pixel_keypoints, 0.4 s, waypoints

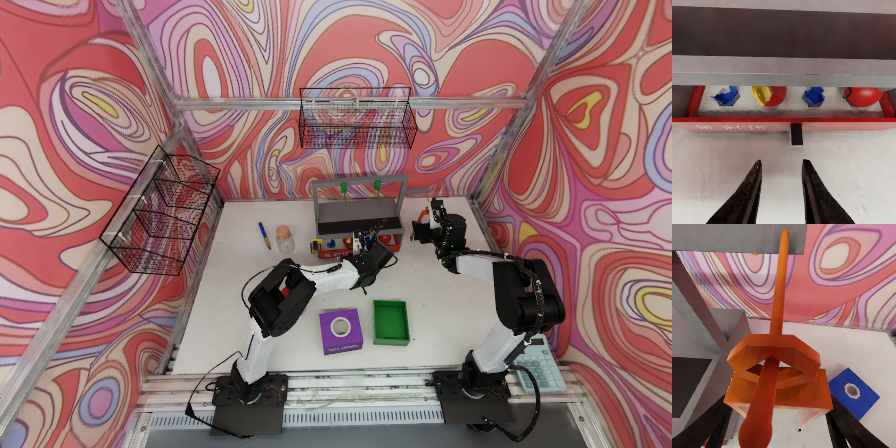R 318 -6 982, -14 -45 88, 99 -12 9, 76. L 77 116 957, -3 -16 99, 100 -8 2, 35. Camera 891, -1 -64 -77

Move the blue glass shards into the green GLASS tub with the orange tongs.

R604522500576500500600495499 L533564514536547513518549510
